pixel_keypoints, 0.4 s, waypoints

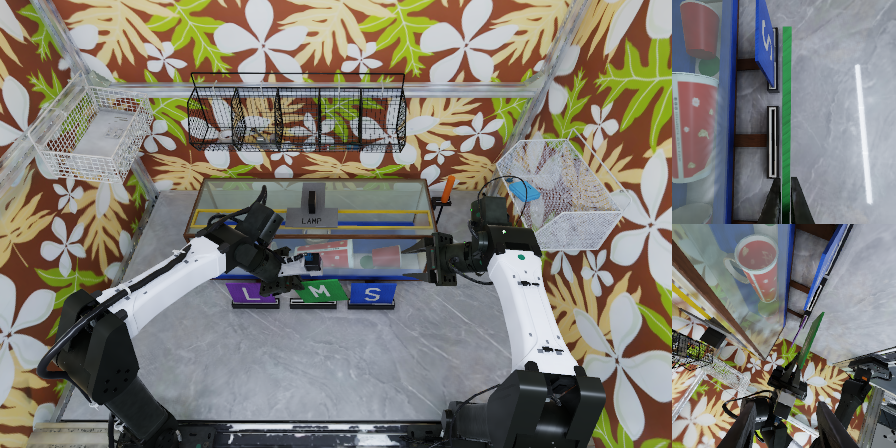R 151 83 750, -73 16 67, 2 98 -20, 43. L -84 141 818, 56 48 68, -3 83 -56, 4. Camera 895, 0 -63 -77

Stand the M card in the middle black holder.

R620534500573524523578572523 L427549564457589563457579559
